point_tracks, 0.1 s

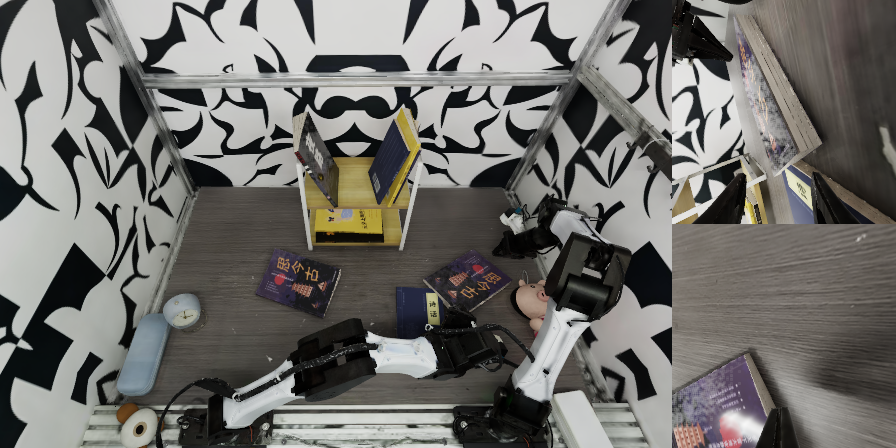R 482 86 1020, -39 35 85, 92 20 34, 0. L 313 236 879, 37 -31 87, -21 89 41, 45. Camera 891, 0 -62 -78
0: (532.1, 240.5, 0.917)
1: (494.2, 252.1, 1.016)
2: (499.3, 253.2, 1.023)
10: (454.1, 344.2, 0.774)
11: (452.9, 324.8, 0.892)
12: (461.9, 305.4, 0.865)

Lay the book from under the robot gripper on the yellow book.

0: (529.3, 247.3, 0.931)
1: (491.8, 259.6, 1.027)
2: (496.7, 260.8, 1.034)
10: (453.0, 345.4, 0.792)
11: (451.2, 326.9, 0.911)
12: (460.5, 307.8, 0.885)
